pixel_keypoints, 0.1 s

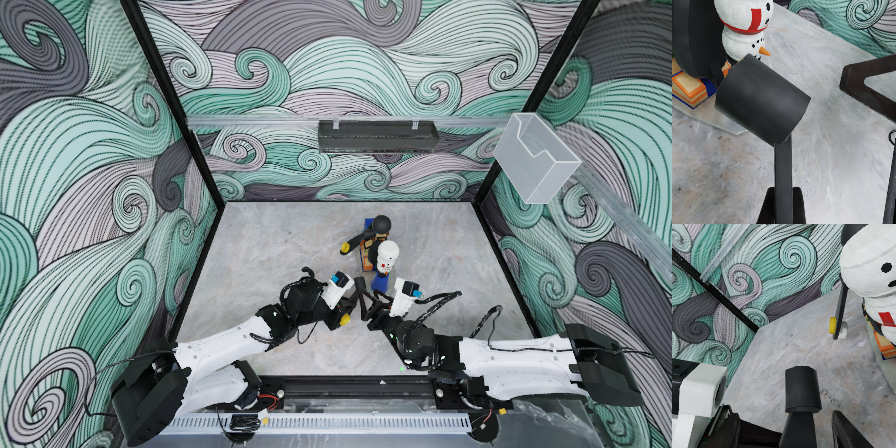R 90 182 716, -45 -59 67, 71 22 67, 54. L 41 228 771, 78 2 62, 55 46 -70, 8. Camera 869, 0 -66 -75

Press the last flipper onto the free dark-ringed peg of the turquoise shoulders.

R562662504525603502544605507 L480628488519619486515612479
